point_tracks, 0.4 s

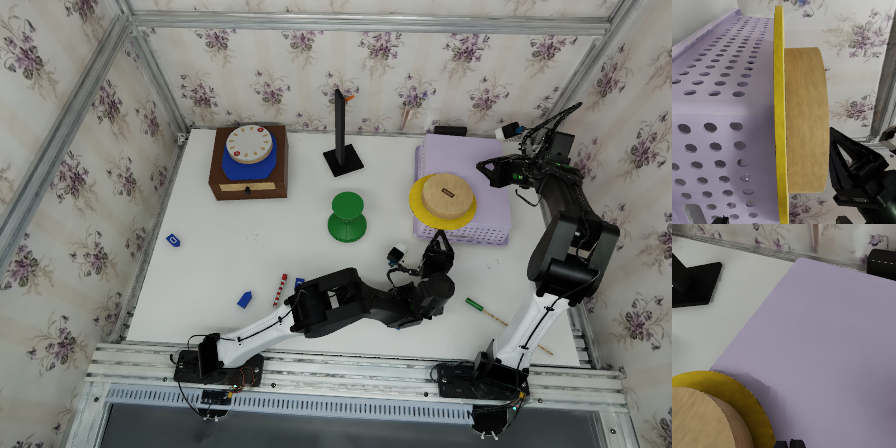R 383 -152 1004, -55 -28 79, 83 -26 49, 0. L 258 39 971, 23 -83 50, 2 -51 -86, 45. Camera 950, -1 -50 -86
0: (524.6, 174.0, 0.910)
1: (479.3, 166.7, 1.000)
2: (484.3, 165.3, 1.009)
10: (432.7, 282.4, 0.911)
11: (441.0, 233.0, 0.943)
12: (434.4, 245.3, 0.999)

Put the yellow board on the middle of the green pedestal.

0: (524.6, 174.1, 0.910)
1: (479.3, 166.7, 1.000)
2: (484.2, 165.3, 1.009)
10: (433.7, 268.6, 0.930)
11: (442.0, 220.7, 0.962)
12: (436.0, 233.1, 1.017)
